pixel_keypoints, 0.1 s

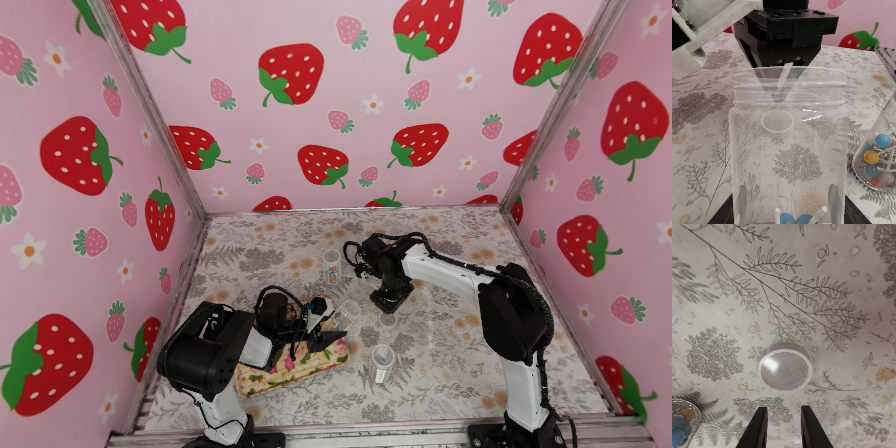R 143 228 862, 2 67 74, 70 -54 47, 24. L 7 262 823, 94 -3 34, 27 67 -69, 54. Camera 866, -2 -68 -74

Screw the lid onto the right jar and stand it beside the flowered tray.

R558591498550633500558620495 L457655496504651516500633481
